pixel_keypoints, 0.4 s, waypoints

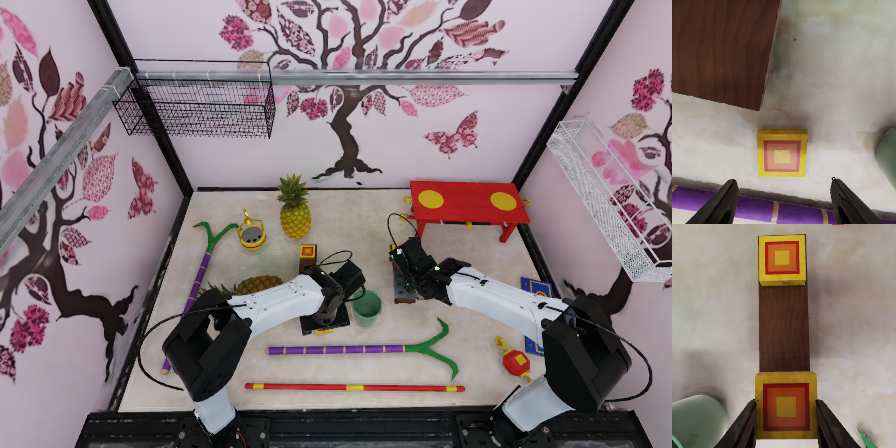R 189 157 891, -1 17 99, 100 1 1, 42. L -32 251 873, -4 49 87, 97 -17 14, 68. Camera 880, 0 -63 -77

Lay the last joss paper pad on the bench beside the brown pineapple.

R582594510561592509582593509 L487629511504642510469654509
